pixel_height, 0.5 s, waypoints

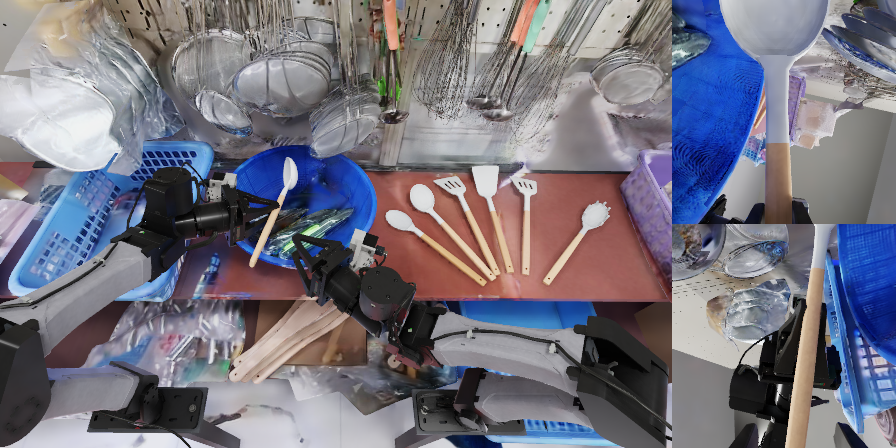R -52 574 336, -73 2 69, -10 99 -13, 46. L -113 599 437, 88 26 39, 18 -96 22, 16. Camera 825, 1 83 56, 100 -2 0

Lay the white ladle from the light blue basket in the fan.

R302249251500503504501 L276199238508502495484
